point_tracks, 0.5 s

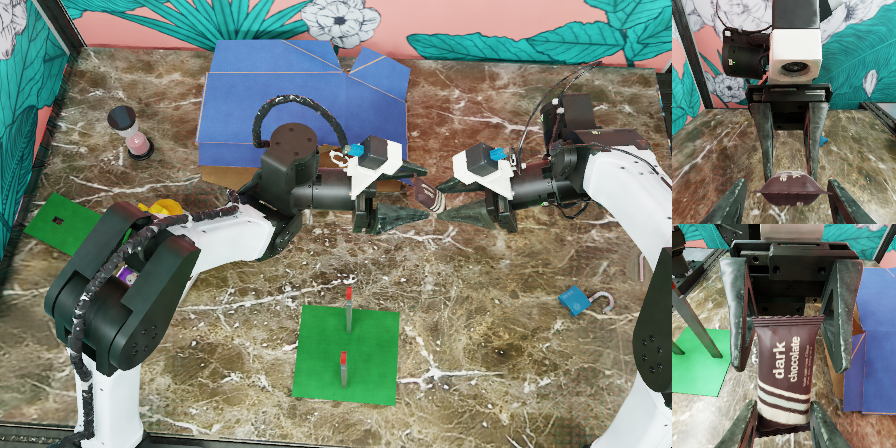R 151 -30 796, -90 17 41, 1 -91 41, 35. L 112 -42 780, 100 4 4, -2 91 -40, 60. Camera 873, -2 -42 -91
0: (535.3, 185.0, 0.747)
1: (446.6, 220.2, 0.784)
2: (444.0, 184.4, 0.807)
10: (330.2, 189.3, 0.775)
11: (419.7, 219.6, 0.764)
12: (417.3, 167.3, 0.796)

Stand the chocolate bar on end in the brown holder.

0: (535.3, 185.0, 0.747)
1: (446.2, 215.2, 0.787)
2: (444.3, 189.3, 0.804)
10: (331.6, 188.9, 0.773)
11: (421.1, 218.5, 0.763)
12: (419.0, 168.4, 0.794)
